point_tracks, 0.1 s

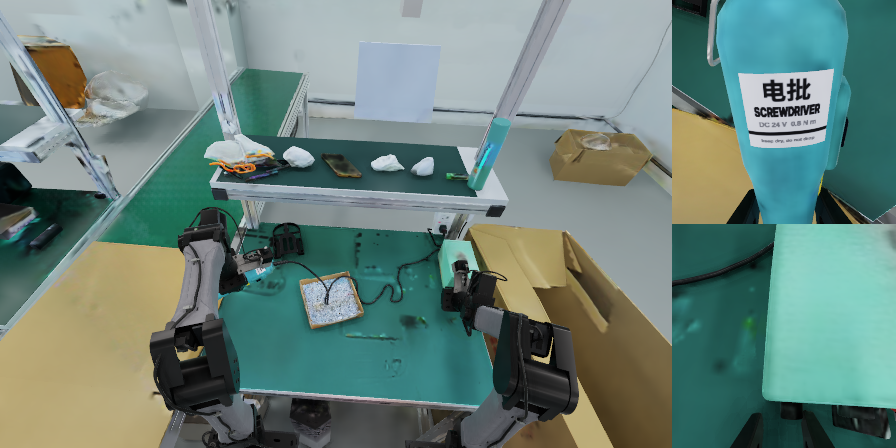R 356 216 944, -1 -3 100, 100 4 1, 26. L -264 155 799, -1 50 87, 46 77 -44, 37. Camera 858, 3 -69 -72
0: (466.4, 304.2, 0.824)
1: (442.2, 292.6, 0.944)
2: (456.9, 293.1, 0.944)
10: (222.1, 264.9, 0.695)
11: (239.8, 291.6, 0.786)
12: (233.1, 273.2, 0.812)

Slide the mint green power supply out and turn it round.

0: (466.1, 301.6, 0.831)
1: (442.8, 290.6, 0.951)
2: (457.5, 291.5, 0.951)
10: (205.2, 265.7, 0.673)
11: (219.3, 283.6, 0.777)
12: (216.6, 276.9, 0.784)
